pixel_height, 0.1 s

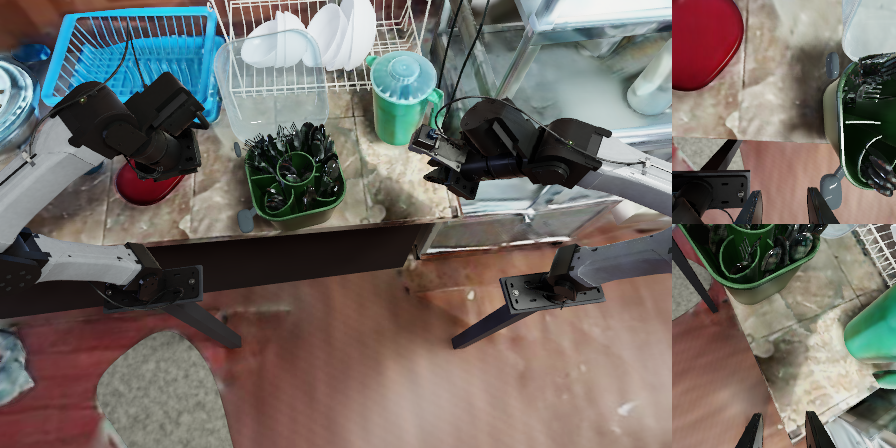R 172 692 402, -54 77 33, 33 -17 93, 28. L -276 677 407, 3 94 33, 97 -11 20, 29. Camera 930, -1 92 39, 100 1 0

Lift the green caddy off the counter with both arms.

R410175246502484500499 L197169244500496498499
